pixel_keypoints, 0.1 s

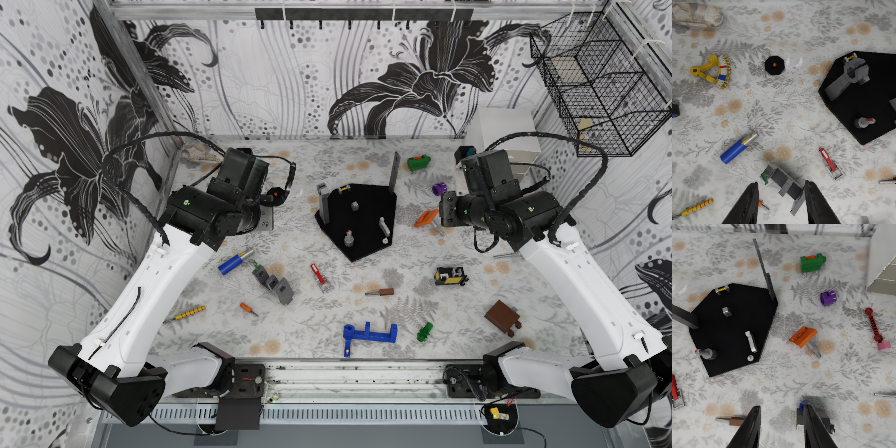R 239 -39 764, -12 -13 98, 99 -6 11, 31. L -163 -25 738, 2 -7 100, 100 0 -2, 30. Camera 903, -1 -52 -86

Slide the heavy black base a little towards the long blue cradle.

R625459575587447557605443560 L439477578445463566426469554
